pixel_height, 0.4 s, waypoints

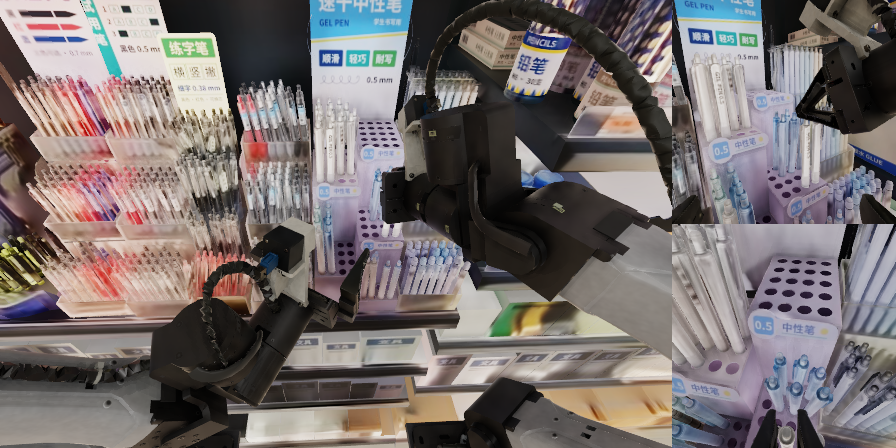R 95 269 376, -20 41 89, 98 1 22, 15. L -1 295 273, 48 -20 85, 87 2 -49, 93. Camera 544, 1 69 72, 100 -2 0

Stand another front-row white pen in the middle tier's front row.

R394164306498501499500 L330244249
